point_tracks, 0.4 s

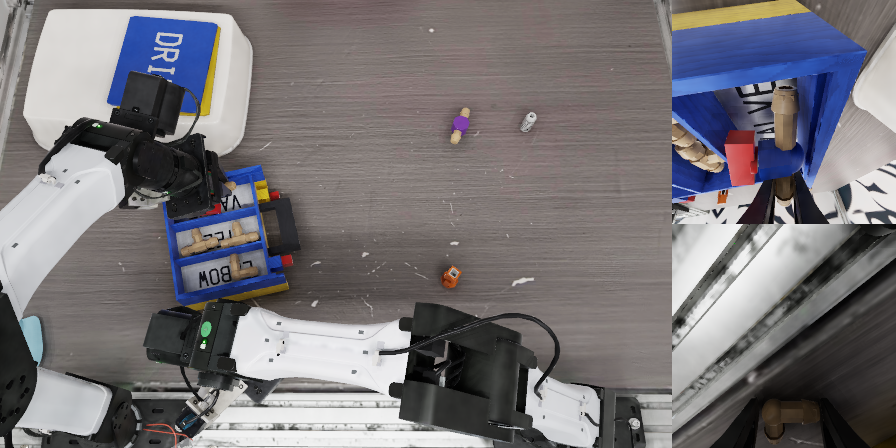R -112 195 819, 0 32 95, -75 -63 21, 45. L -162 -52 827, 37 12 92, -17 -97 19, 15. Camera 851, -2 -33 -94
0: (242.7, 354.3, 0.705)
1: (272.8, 379.5, 0.812)
2: (239.3, 348.1, 0.826)
10: (166.8, 170.0, 0.716)
11: (219.6, 175.6, 0.830)
12: (222.7, 199.2, 0.823)

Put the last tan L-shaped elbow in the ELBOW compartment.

0: (242.7, 354.3, 0.705)
1: (261.1, 368.6, 0.817)
2: (250.8, 358.9, 0.821)
10: (166.9, 169.3, 0.717)
11: (219.0, 170.2, 0.832)
12: (223.5, 203.4, 0.822)
